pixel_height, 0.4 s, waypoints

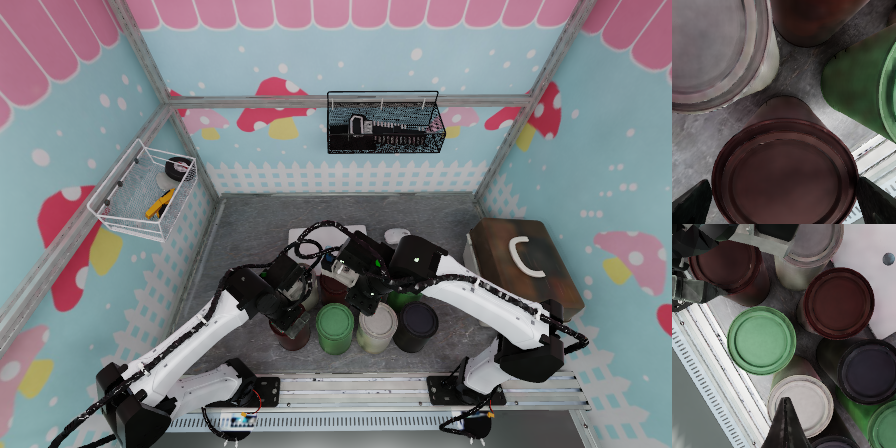R 40 613 273, -33 93 17, 46 0 89, 0. L -132 725 273, 13 98 17, 79 0 -62, 99. Camera 878, 0 78 63, 100 0 0

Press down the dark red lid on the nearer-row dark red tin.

R354296266500500500500 L284304208510498492501
